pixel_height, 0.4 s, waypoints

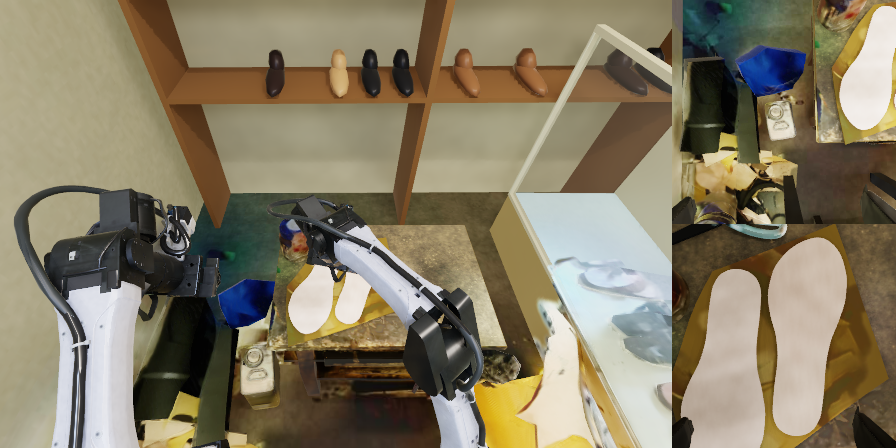R 10 648 461, 15 88 45, 97 -4 -24, 91. L -268 512 321, 1 89 46, 100 0 -2, 91. Camera 823, 0 75 66, 100 0 0

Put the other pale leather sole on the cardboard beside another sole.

R354249254494487506501 L191279311500500500501
